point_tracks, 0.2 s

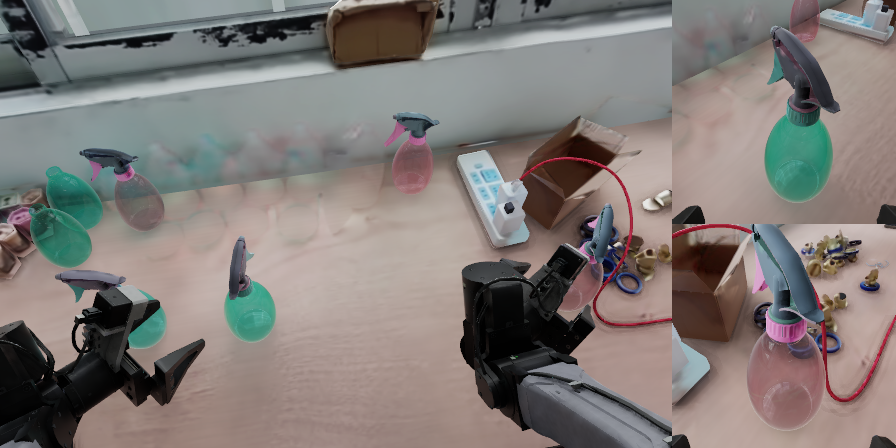R 311 94 655, 73 -31 61, 65 58 -49, 91. L -218 137 610, 60 -40 69, 78 49 -40, 91. Camera 713, -4 -61 -79
0: (511.4, 327.3, 0.583)
1: (520.3, 265.3, 0.682)
2: (588.9, 315.7, 0.628)
10: (83.8, 384.4, 0.527)
11: (199.9, 351.7, 0.588)
12: (147.0, 303.6, 0.632)

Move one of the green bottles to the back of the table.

0: (511.7, 328.6, 0.583)
1: (519.9, 266.5, 0.683)
2: (589.4, 317.2, 0.629)
10: (92.9, 386.8, 0.542)
11: (206.8, 358.4, 0.597)
12: (157.3, 306.2, 0.643)
